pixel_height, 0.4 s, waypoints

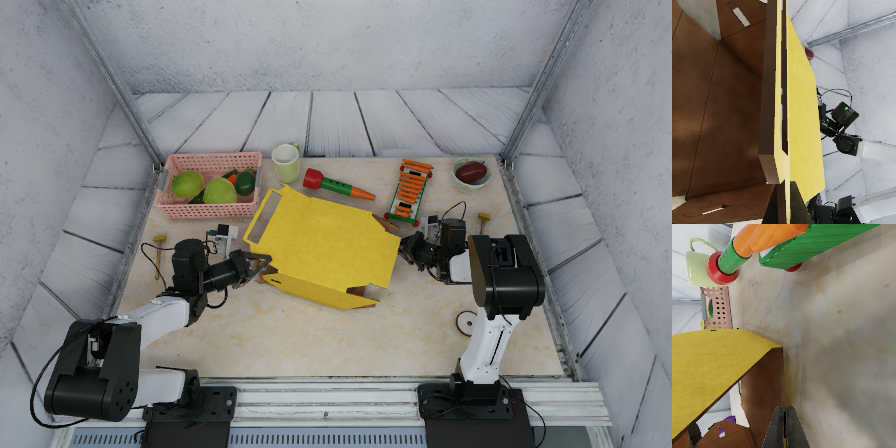R 145 910 535, -72 44 53, 44 89 -14, 2. L -180 810 437, 82 29 50, 40 -91 -13, 2. Camera 950, -1 83 55, 100 2 0

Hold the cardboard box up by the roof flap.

R392246039499498501498 L266258142501499500498
